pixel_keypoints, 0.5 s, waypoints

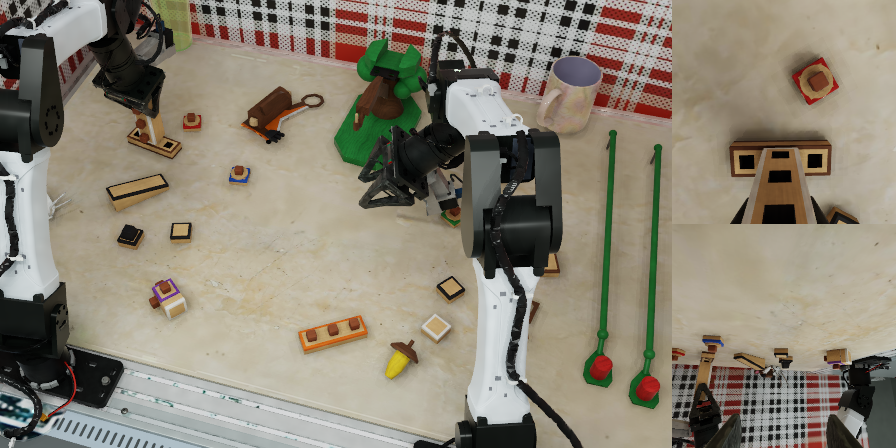R 46 -51 1122, -71 45 55, 0 77 -63, 50. L -323 -196 1284, 11 45 89, 90 34 -28, 31. Camera 952, 0 -64 -77

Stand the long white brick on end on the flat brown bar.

R593388500530422501531477499 L288285515316360513306356506
